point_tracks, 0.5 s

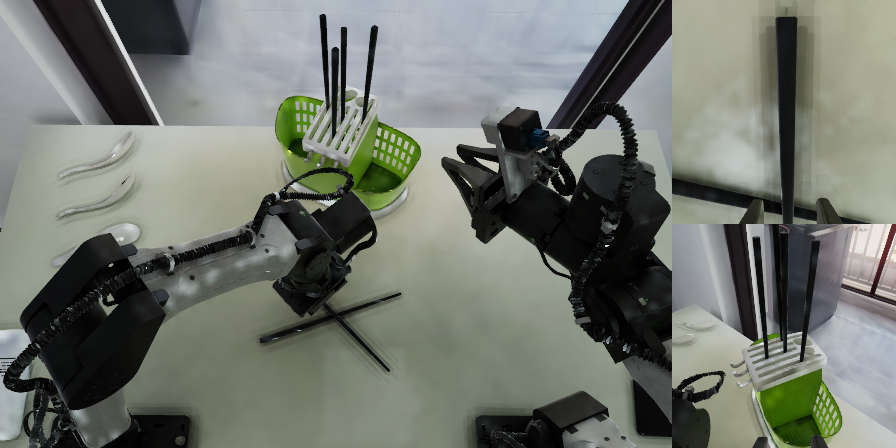R 141 -75 603, -62 -58 53, 77 -59 26, 21. L -27 113 829, 9 42 90, 72 -65 23, 27. Camera 840, 1 -41 -91
0: (544.4, 218.7, 0.539)
1: (445.3, 169.6, 0.598)
2: (470.3, 149.9, 0.608)
10: (308.7, 269.2, 0.721)
11: (329.7, 285.1, 0.835)
12: (308.0, 305.3, 0.824)

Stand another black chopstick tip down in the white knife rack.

0: (544.4, 218.6, 0.539)
1: (445.4, 169.6, 0.598)
2: (470.2, 150.0, 0.608)
10: (313.3, 271.6, 0.740)
11: (330.5, 288.8, 0.854)
12: (308.8, 308.6, 0.841)
